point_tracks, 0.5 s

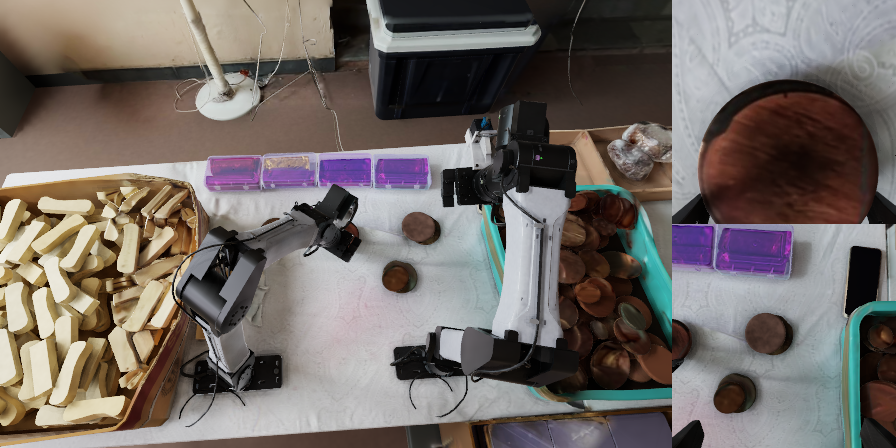R 259 -64 684, 0 3 100, 100 -5 0, 95. L 2 45 934, 20 19 96, 83 49 -27, 94. Camera 872, -2 -47 -88
0: (497.3, 181.7, 0.564)
1: (439.7, 192.7, 0.684)
2: (498.3, 189.6, 0.684)
10: (326.3, 233.5, 0.818)
11: (354.7, 251.9, 0.918)
12: (319.2, 230.6, 0.949)

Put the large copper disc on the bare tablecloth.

0: (497.3, 181.7, 0.564)
1: (439.7, 192.8, 0.684)
2: (498.3, 189.7, 0.684)
10: (325.5, 235.5, 0.821)
11: (353.1, 253.6, 0.921)
12: (319.8, 233.3, 0.952)
